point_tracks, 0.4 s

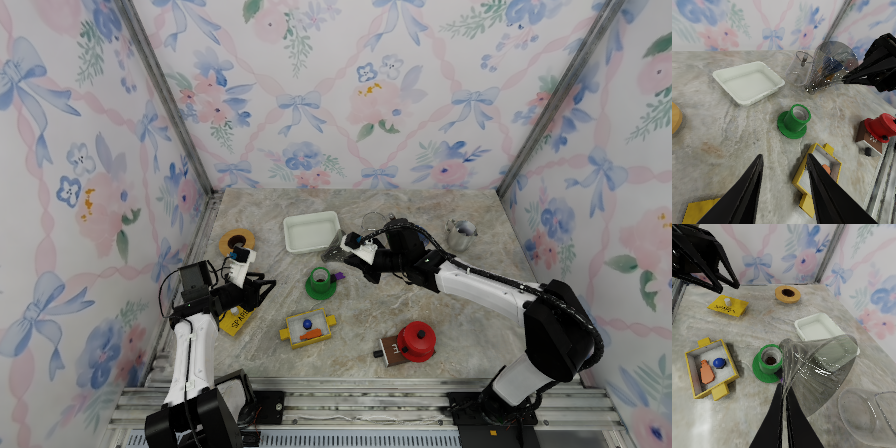R 35 100 825, -79 8 61, 29 -83 49, 4. L -184 149 803, 63 -20 75, 77 26 -58, 45. Camera 879, 1 -63 -78
0: (388.8, 260.6, 0.752)
1: (347.8, 264.9, 0.819)
2: (350.2, 257.1, 0.831)
10: (224.6, 298.0, 0.713)
11: (273.9, 285.3, 0.784)
12: (258.2, 276.3, 0.822)

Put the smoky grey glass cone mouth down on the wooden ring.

0: (397.5, 253.4, 0.746)
1: (350.6, 251.7, 0.789)
2: (352.8, 245.6, 0.801)
10: (241.0, 286.1, 0.715)
11: (290.8, 267.6, 0.759)
12: (276.8, 258.8, 0.806)
